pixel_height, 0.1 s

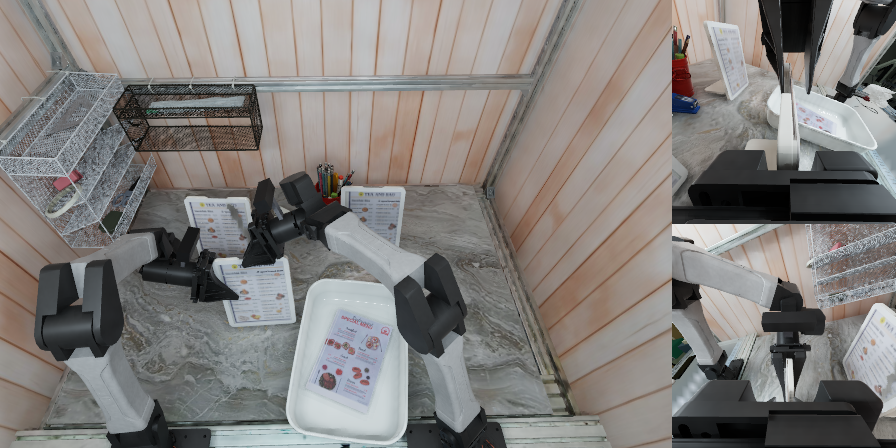R -199 663 437, -93 33 -17, -7 30 95, 23. L -249 767 411, 96 28 -1, 8 -29 -95, 13. Camera 877, -1 78 63, 100 1 0

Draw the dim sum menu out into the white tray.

R249264208499499498485 L234294110500500500487
